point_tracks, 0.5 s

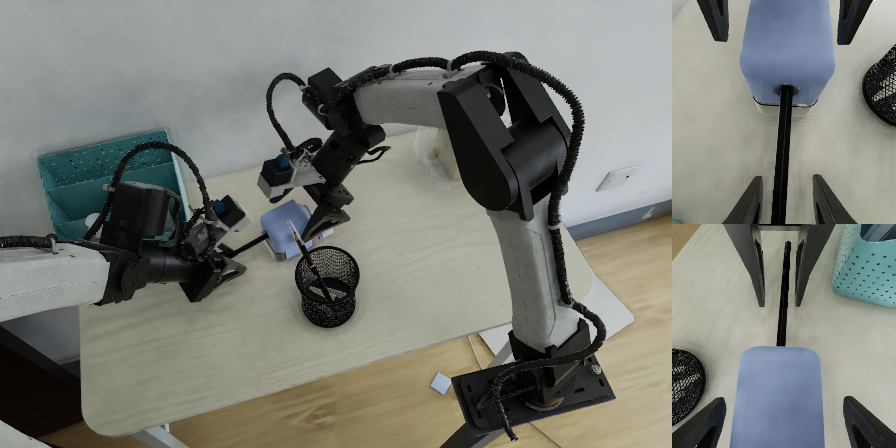R -70 -12 805, -60 71 37, -57 -70 43, 85. L -159 57 790, 57 6 82, 58 67 -45, 35. Camera 740, 0 -54 -84
0: (337.3, 158.1, 0.761)
1: (309.5, 240.1, 0.783)
2: (274.0, 193.7, 0.828)
10: (166.5, 261.6, 0.692)
11: (241.2, 274.3, 0.778)
12: (223.7, 249.0, 0.803)

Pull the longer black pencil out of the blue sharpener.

0: (336.2, 162.1, 0.767)
1: (309.7, 244.0, 0.787)
2: (274.4, 198.3, 0.834)
10: (167.0, 259.5, 0.692)
11: (242.8, 271.2, 0.776)
12: (225.9, 245.9, 0.800)
